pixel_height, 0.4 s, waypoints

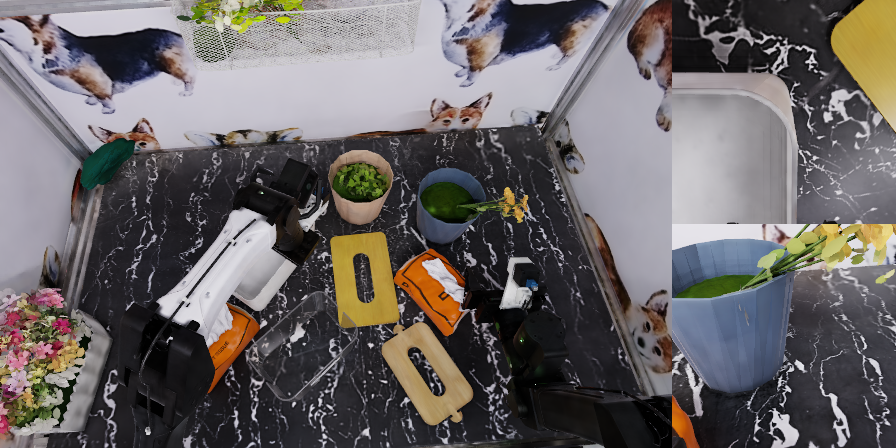R 289 750 288, -5 25 97, 100 4 4, 93. L -93 763 349, 5 98 18, 82 6 -57, 38. Camera 843, -1 88 47, 100 2 0

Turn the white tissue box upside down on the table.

R494273094 L295251071498500501495
